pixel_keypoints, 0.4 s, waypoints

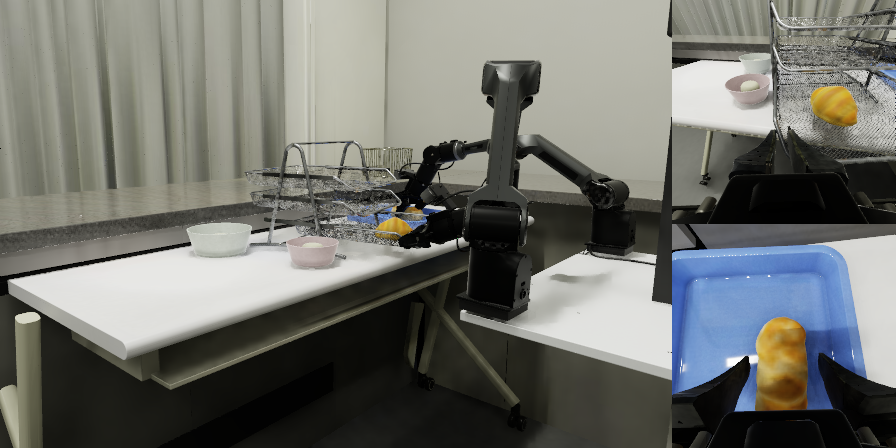R 233 -41 1767, -34 78 52, 74 -11 66, 82. L 154 34 1173, -79 28 55, 53 -16 83, 17. Camera 301, 0 -98 -18

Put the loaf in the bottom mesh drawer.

R585438500561485502579480498 L620500500572521498568526502
